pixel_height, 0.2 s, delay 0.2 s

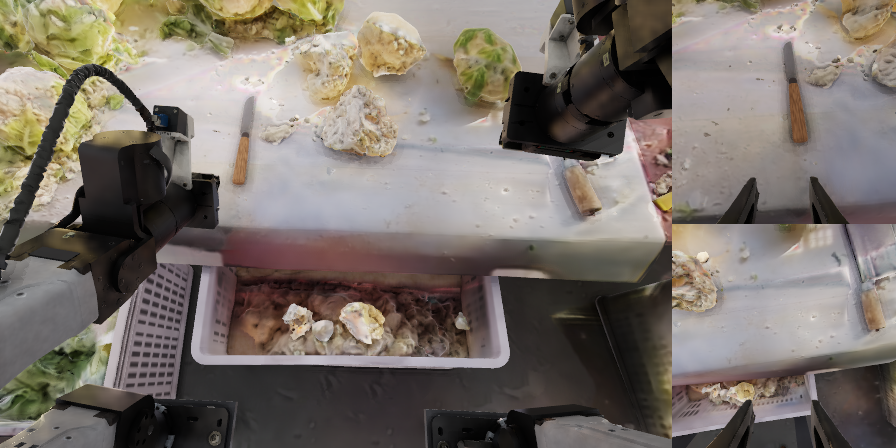R 214 346 263, 7 93 35, 98 -1 -18, 42. L -194 473 286, 6 66 75, 100 1 -8, 38. Camera 570, 0 91 42, 100 0 0

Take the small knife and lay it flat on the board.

R526140224500500500501 L176194131496504500499
